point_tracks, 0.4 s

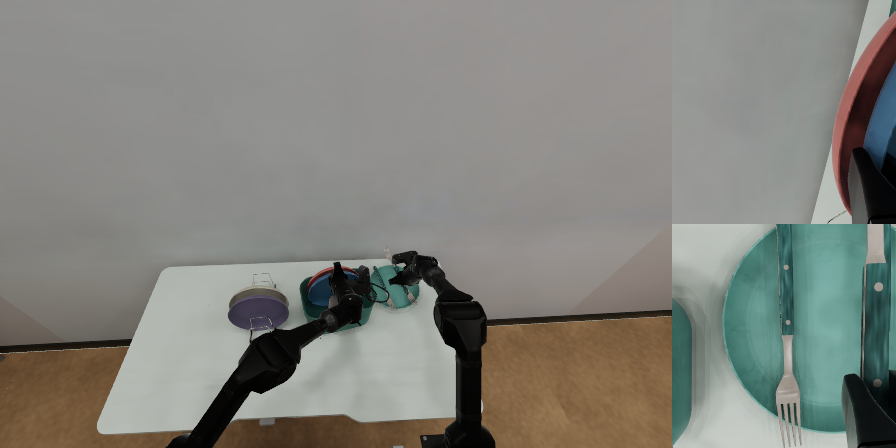R 243 213 1118, -11 42 90, 96 -19 21, 12. L -3 170 1030, -21 -28 94, 10 95 30, 3. Camera 1056, 2 -70 -72
0: (413.6, 273.4, 1.010)
1: (398.4, 283.4, 1.115)
2: (406.5, 281.3, 1.122)
10: (343.2, 291.8, 0.918)
11: (335.4, 277.5, 1.034)
12: (334.7, 271.3, 1.027)

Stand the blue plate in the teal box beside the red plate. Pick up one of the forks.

0: (413.6, 273.5, 1.010)
1: (399.9, 283.1, 1.116)
2: (404.9, 281.8, 1.120)
10: (343.5, 293.9, 0.919)
11: (336.0, 281.9, 1.038)
12: (334.7, 270.8, 1.025)
